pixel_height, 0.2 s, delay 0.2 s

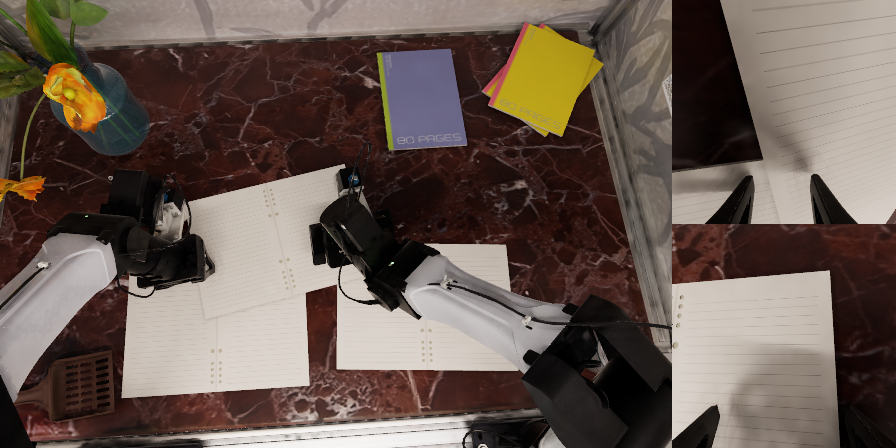R 22 736 207, -28 81 52, 95 16 26, 92. L -216 737 131, 26 97 2, 95 -26 15, 41. Camera 758, 2 96 28, 100 -2 0

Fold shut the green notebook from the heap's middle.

R344229017499501498501 L198271020500500500499
